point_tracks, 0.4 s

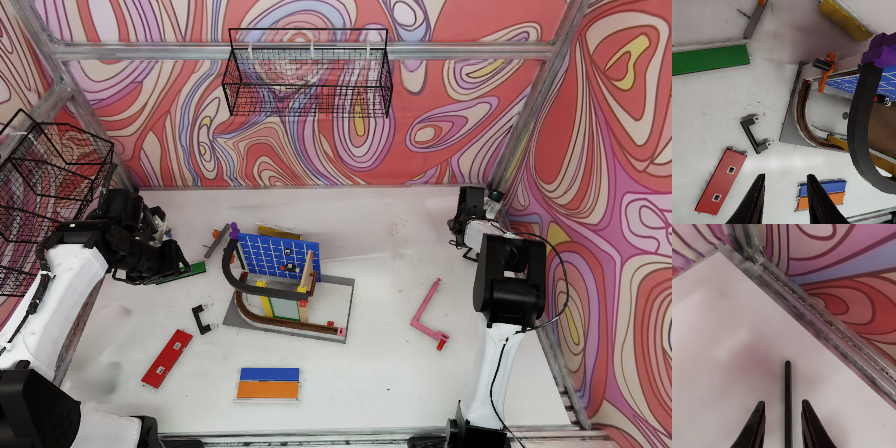R 396 20 1046, 49 4 87, 73 53 -44, 23. L -327 97 791, 24 32 92, 95 -27 -15, 28. Camera 872, 0 -64 -77
0: (471.5, 230.1, 0.942)
1: (472.5, 227.3, 1.056)
2: (486.4, 235.6, 1.037)
10: (137.9, 256.7, 0.681)
11: (189.4, 267.7, 0.787)
12: (169.0, 273.4, 0.794)

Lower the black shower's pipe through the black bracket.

0: (471.4, 231.0, 0.942)
1: (472.1, 228.3, 1.056)
2: (486.2, 236.6, 1.037)
10: (133.2, 259.0, 0.655)
11: (185.0, 274.3, 0.760)
12: (163.2, 277.7, 0.768)
